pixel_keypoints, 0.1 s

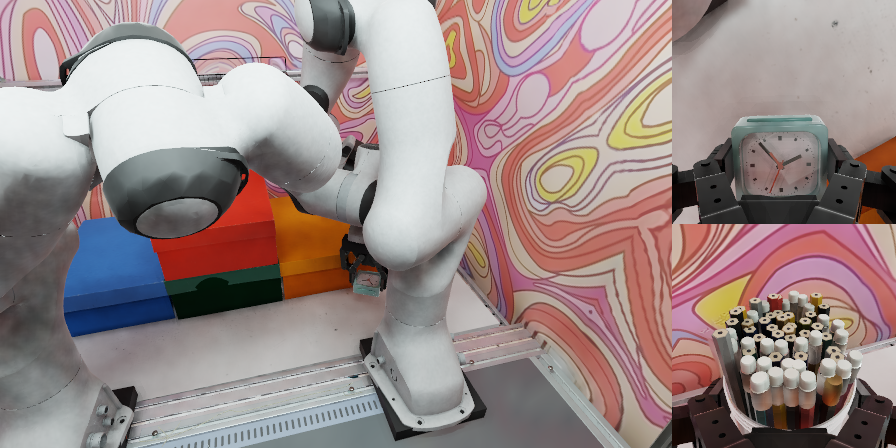R 151 -84 1048, 88 45 16, -10 51 -85, 73. L 76 137 883, -1 87 49, -96 -15 25, 59. Camera 644, 0 -86 -52

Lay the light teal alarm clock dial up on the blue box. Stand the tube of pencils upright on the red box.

R516426500553445500554467500 L535521500521583496543589503
